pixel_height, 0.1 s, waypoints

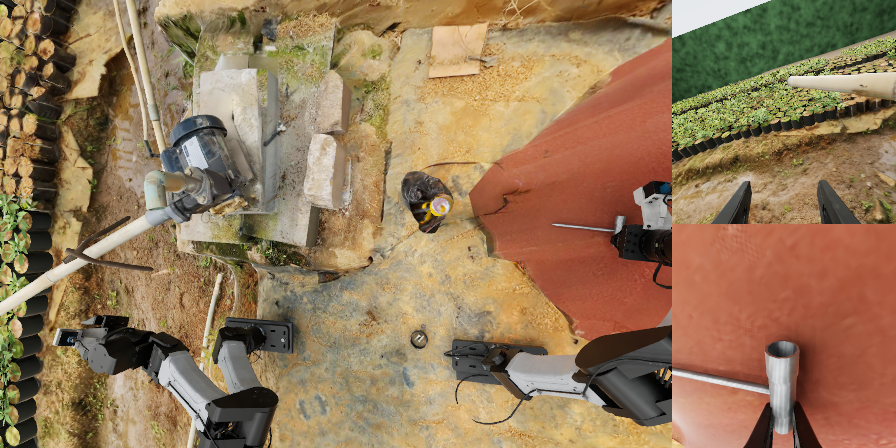R 343 874 -28, -21 98 4, 97 22 -11, 15. L -822 620 -254, -100 0 2, 2 30 95, 49. Camera 883, -30 95 1, 95 30 0

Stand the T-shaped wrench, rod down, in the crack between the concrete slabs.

R632241063500501499485 L084334262500500501501
